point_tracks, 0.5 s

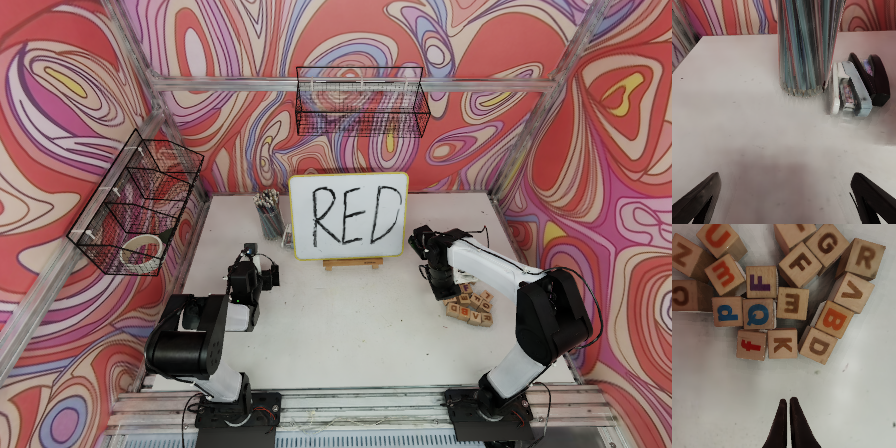R 305 191 874, 31 55 77, 13 78 -61, 5. L -243 129 955, -8 -39 92, 100 -2 8, 94. Camera 882, 0 -64 -77
0: (441.5, 273.0, 0.782)
1: (442.0, 287.2, 0.882)
2: (445.1, 295.4, 0.867)
10: (250.9, 288.3, 0.845)
11: (276.1, 265.2, 0.960)
12: (238.7, 266.3, 0.950)

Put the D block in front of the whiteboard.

0: (438.4, 277.9, 0.800)
1: (441.7, 294.0, 0.894)
2: (443.8, 301.8, 0.879)
